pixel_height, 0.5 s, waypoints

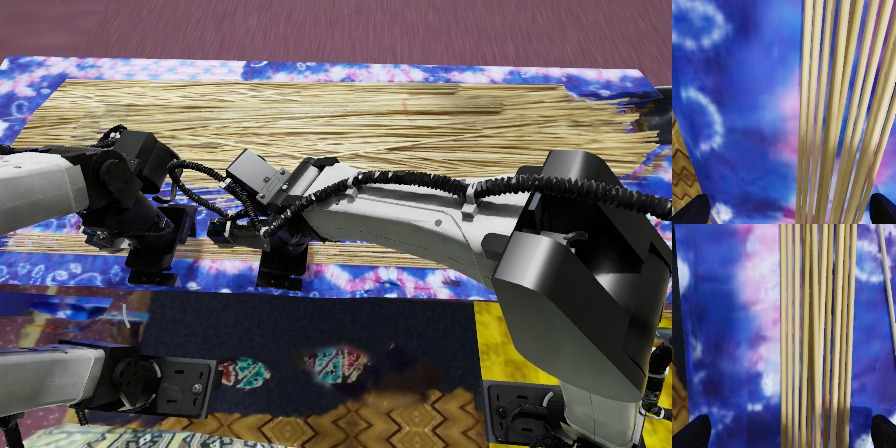R -116 525 182, -34 94 1, 5 1 100, 94. L -287 526 182, -1 100 -6, 5 6 100, 92. Camera 542, -3 91 42, 100 3 0

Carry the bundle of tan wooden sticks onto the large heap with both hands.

R283261008498500498484 L186256006506501500485
